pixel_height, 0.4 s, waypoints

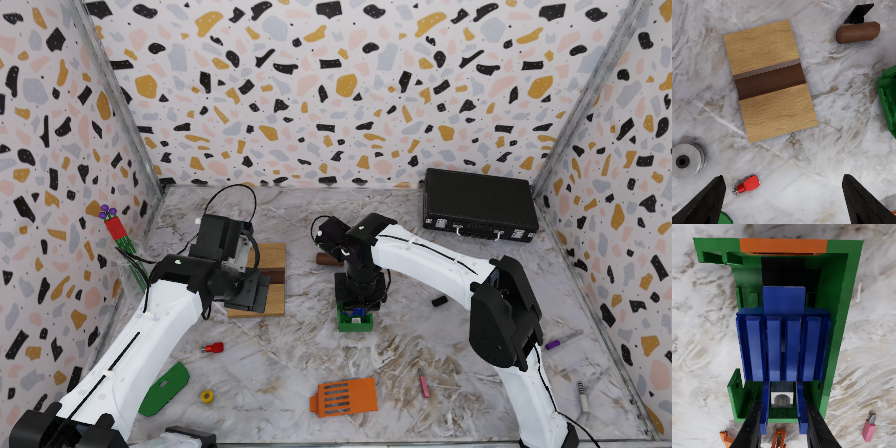R 68 762 434, 0 100 1, 100 0 5, 30. L -166 681 425, 9 86 51, 99 0 -17, 88. Camera 848, 2 75 66, 100 -3 0

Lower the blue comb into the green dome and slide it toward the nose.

R359307089500500498470 L242289168500500500501
